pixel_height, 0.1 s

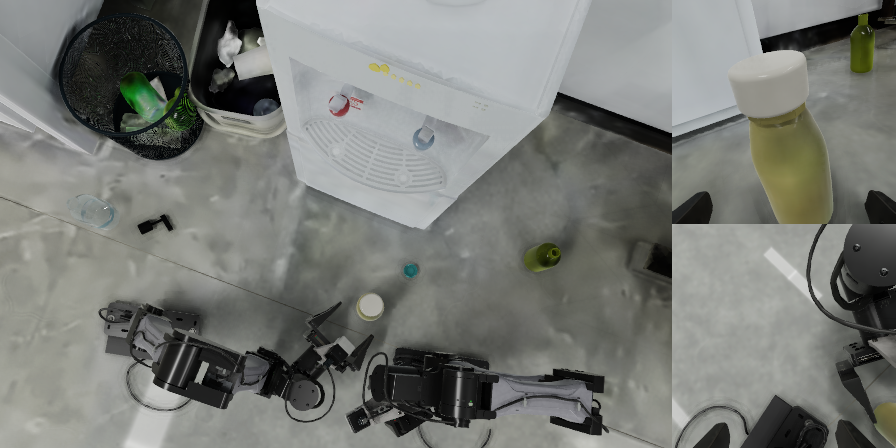R 85 1226 -159, -42 87 -27, -42 8 90, 64. L 38 1368 -17, 71 11 70, 68 16 -71, 92. Camera 1447, 0 99 14, 100 0 0

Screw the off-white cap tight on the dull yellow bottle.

R382402220502498499501 L354326061501483485501
